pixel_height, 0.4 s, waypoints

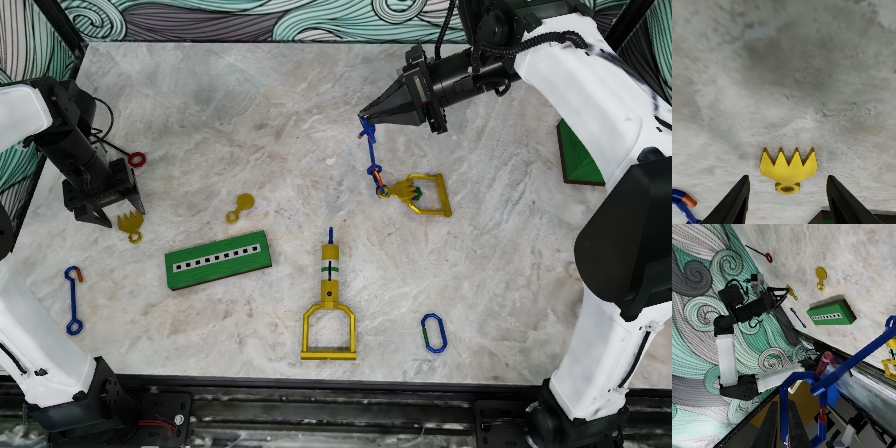R 40 463 377, -90 42 -10, 41 76 -50, 6. L -385 673 335, 9 98 -19, 90 0 44, 55. Camera 698, -2 91 42, 100 2 0

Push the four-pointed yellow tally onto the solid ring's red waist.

R371114236500500500494 L127218016499501499501
